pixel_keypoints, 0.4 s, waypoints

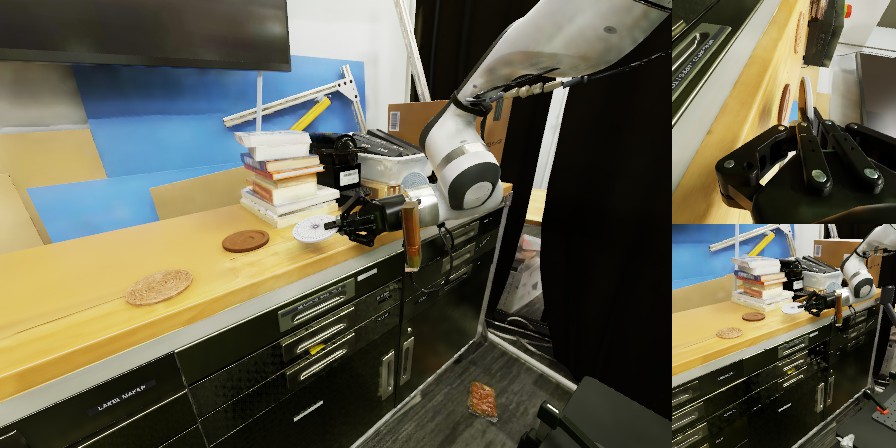R -10 9 572, -97 22 5, -22 -84 -49, 9. Camera 626, -4 -92 -38

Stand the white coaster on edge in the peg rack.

R551384590513438590509430593
